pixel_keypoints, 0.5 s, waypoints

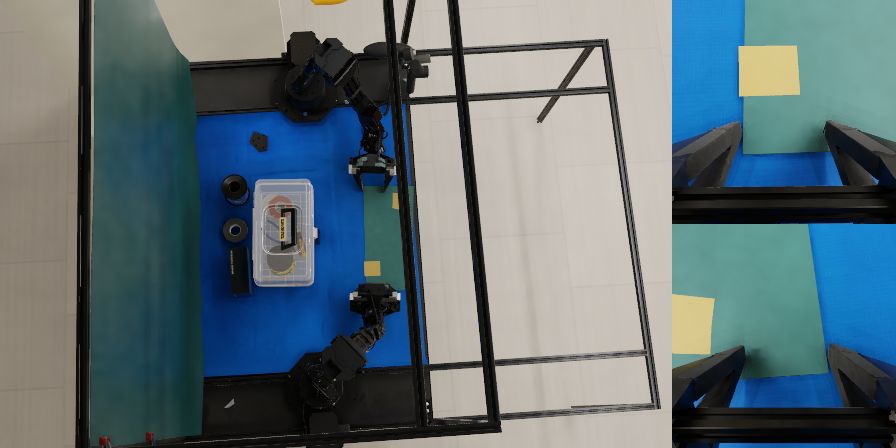R 116 -110 2630, 1 88 48, -100 -4 9, 61. L 122 190 2562, 6 -58 81, 100 -1 -7, 61. Camera 2556, 0 -22 -98

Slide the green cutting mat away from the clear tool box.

R546393500557444501534443501 L546631499561594499534592500
